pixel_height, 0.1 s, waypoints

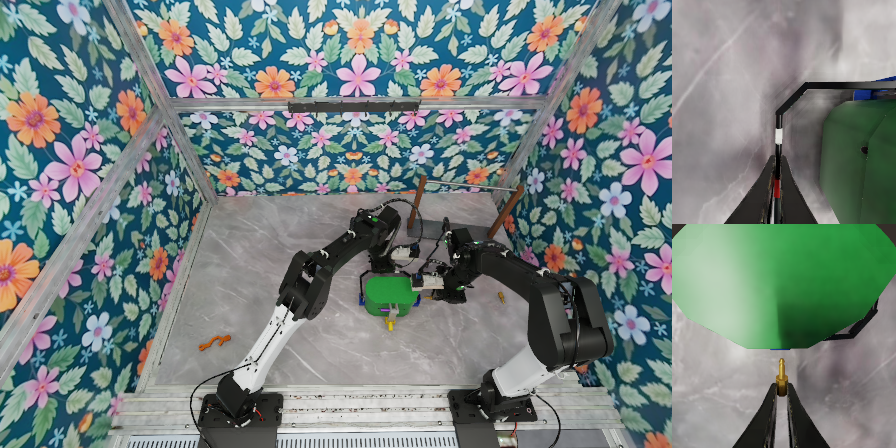R 288 829 392, -26 97 1, 2 -1 100, 11. L 163 846 492, 38 92 -5, -1 -4 -100, 6. Camera 888, -1 78 63, 100 1 0

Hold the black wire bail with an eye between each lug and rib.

R436296059499500500489 L388269041501501498494
